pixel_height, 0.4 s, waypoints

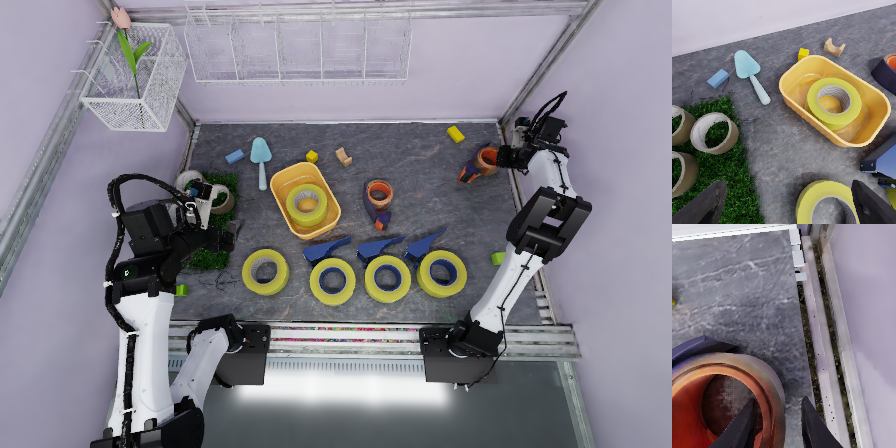R 526 810 557, 7 83 56, 99 1 -13, 31. L -284 618 270, 27 65 71, 94 -1 -35, 91. Camera 851, -3 93 38, 100 3 0

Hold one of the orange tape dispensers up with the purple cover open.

R502158040500499500501 L224217233500500500501
